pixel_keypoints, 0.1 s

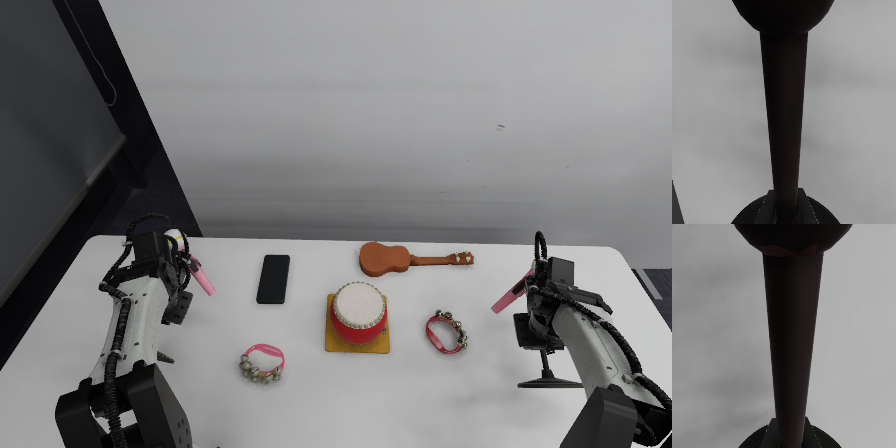R 440 250 748, 36 52 78, 93 -13 -35, 11. L -377 192 756, -38 44 81, 91 33 24, 11. Camera 840, 0 -67 -74

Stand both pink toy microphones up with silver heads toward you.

R701635501697642506708645506 L336602500336608506327607504
